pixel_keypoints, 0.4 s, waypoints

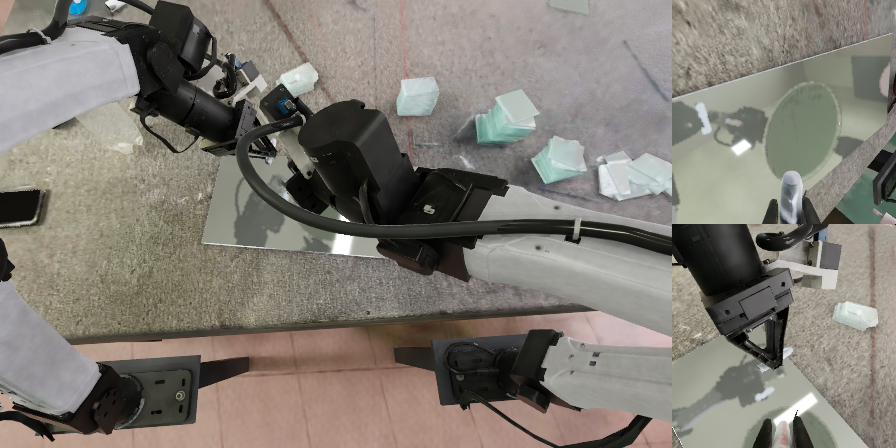R -54 -93 444, -53 -43 73, 72 -69 11, 10. L -117 -121 536, 61 27 74, 77 1 -64, 12. Camera 571, 3 -35 -93

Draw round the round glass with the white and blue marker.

R510389574452386556461373561 L350397432433415435426423424
